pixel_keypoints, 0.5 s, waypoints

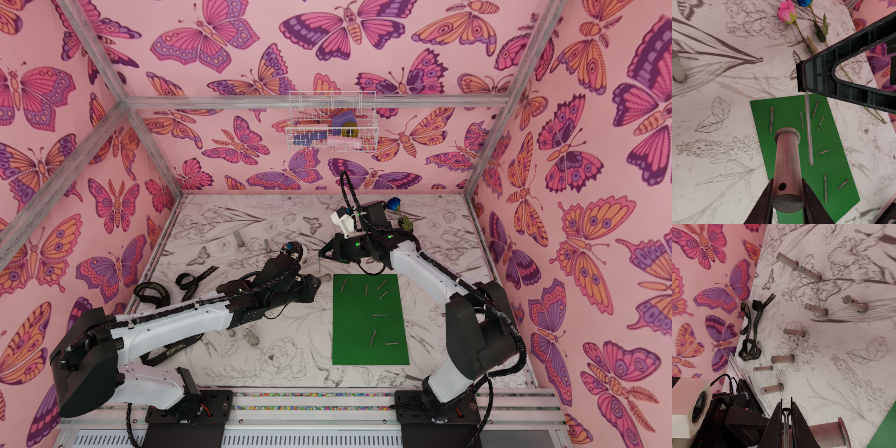R -36 80 816, -82 20 53, 57 25 78, 6. L -55 156 808, 55 -2 83, 83 -10 -55, 19. Camera 882, -1 -63 -78

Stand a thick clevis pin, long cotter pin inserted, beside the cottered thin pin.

R518541504479549510483550502 L448601500482587507477587493
